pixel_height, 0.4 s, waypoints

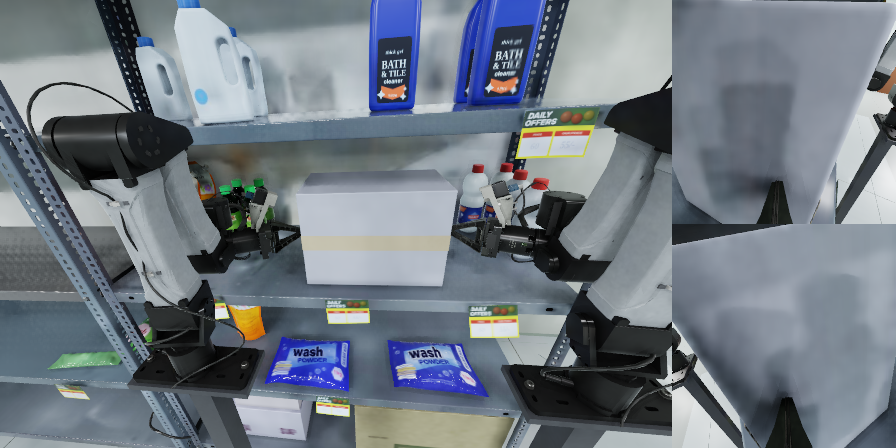R 245 271 499, -85 3 52, 51 26 82, 0. L -103 274 530, 96 3 29, 29 -9 -95, 0. Camera 411, -2 44 90, 100 5 0

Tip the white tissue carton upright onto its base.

R454226172510480501500 L300225173513514497500
